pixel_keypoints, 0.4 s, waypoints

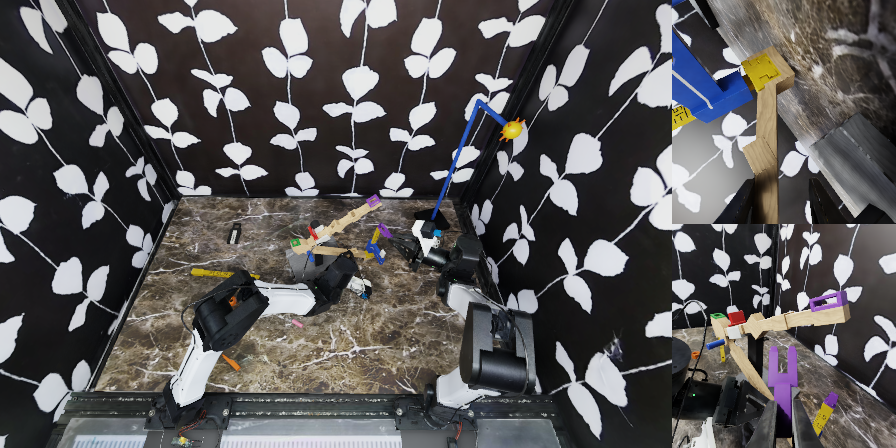R 158 41 821, -87 -40 31, 50 -72 48, 11. L 32 109 970, 25 -43 87, -59 64 48, 38. Camera 892, 1 -64 -77

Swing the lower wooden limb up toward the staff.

R601550499557526503559518497 L501578499504555501516536495
